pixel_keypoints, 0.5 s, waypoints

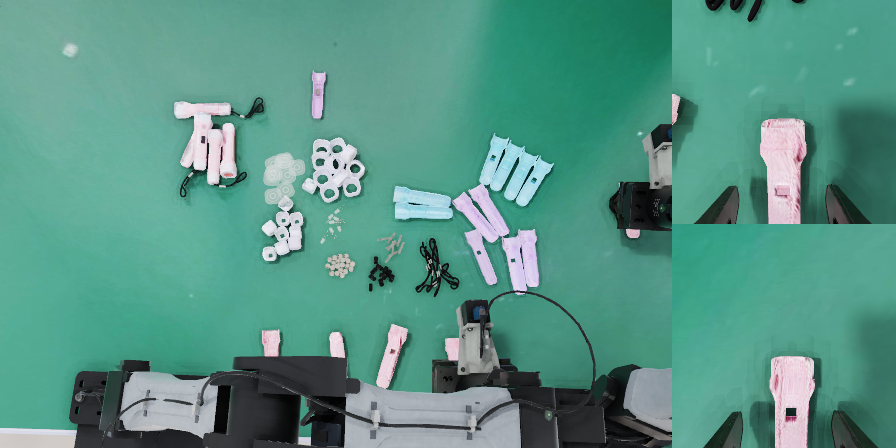R 460 -31 842, 1 -9 100, 100 2 -1, 56. L 173 206 765, -3 -4 100, 100 -1 3, 55. Camera 819, -1 -30 -95

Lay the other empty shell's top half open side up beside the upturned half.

R842477500773469500818471500 L646756500649709500593711501
